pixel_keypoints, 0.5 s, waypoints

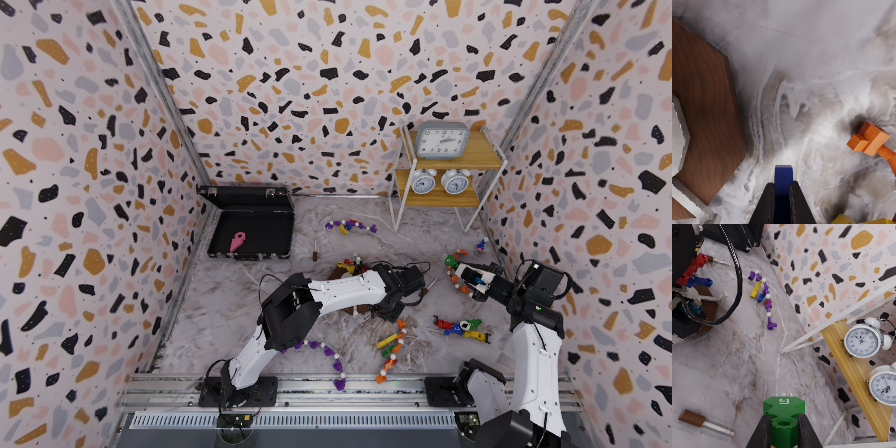R 331 114 745, -56 -38 74, 43 -89 -13, 15. L 143 266 853, 8 51 86, 77 51 -38, 11. Camera 879, 2 -64 -77

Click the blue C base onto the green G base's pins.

R667600499620569498625559501 L549610482549629487544623483
